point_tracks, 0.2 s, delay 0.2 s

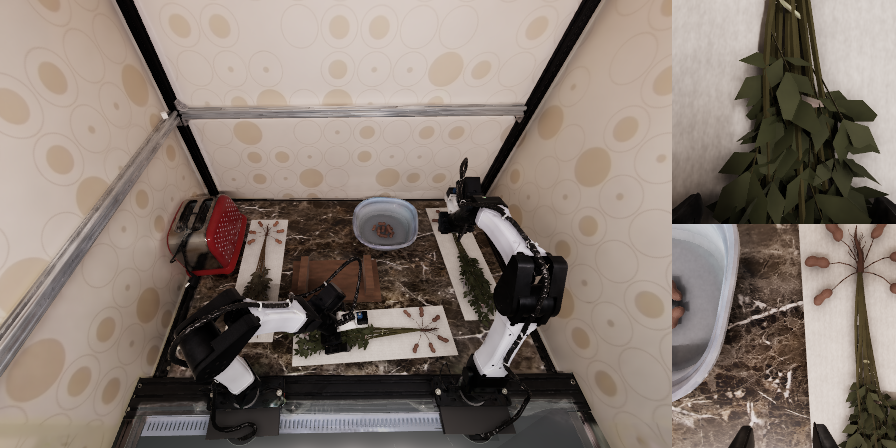R 376 12 942, 0 22 98, 100 1 0, 34. L 28 339 858, 52 53 67, 4 77 -64, 95. Camera 896, 0 -64 -77
0: (461.6, 219.1, 0.825)
1: (438.0, 227.5, 0.942)
2: (453.7, 227.5, 0.942)
10: (323.9, 321.6, 0.778)
11: (346.2, 352.6, 0.822)
12: (343.9, 314.9, 0.895)

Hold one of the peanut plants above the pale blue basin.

0: (461.6, 219.4, 0.825)
1: (437.9, 227.7, 0.942)
2: (453.8, 227.8, 0.942)
10: (323.6, 321.8, 0.779)
11: (345.5, 345.7, 0.835)
12: (344.0, 321.1, 0.883)
